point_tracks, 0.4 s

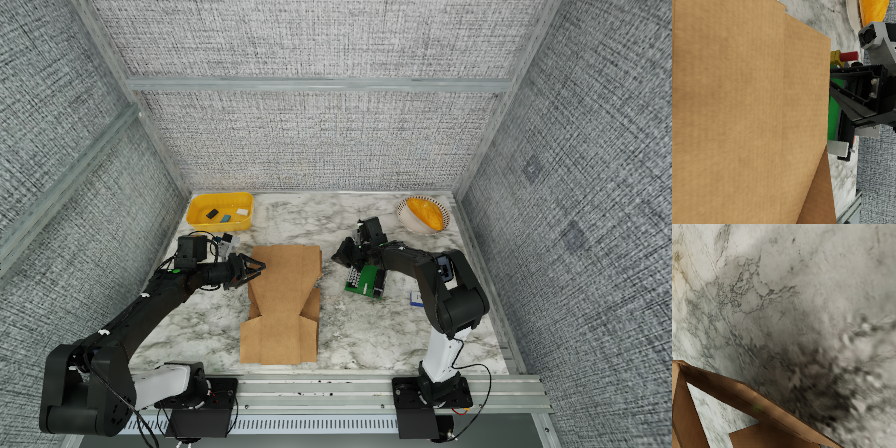R -3 109 924, -71 17 69, 59 69 43, 0. L -220 129 804, 77 1 63, 53 -56 -64, 37. Camera 873, 0 -63 -78
0: (363.4, 253.5, 0.841)
1: (333.2, 255.3, 0.920)
2: (336.8, 259.2, 0.928)
10: (214.4, 273.4, 0.728)
11: (262.3, 264.5, 0.786)
12: (255.1, 273.8, 0.822)

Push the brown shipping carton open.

0: (363.4, 253.2, 0.842)
1: (333.2, 255.0, 0.920)
2: (336.8, 258.9, 0.929)
10: (196.7, 272.4, 0.755)
11: (243.3, 257.3, 0.799)
12: (240.1, 265.2, 0.843)
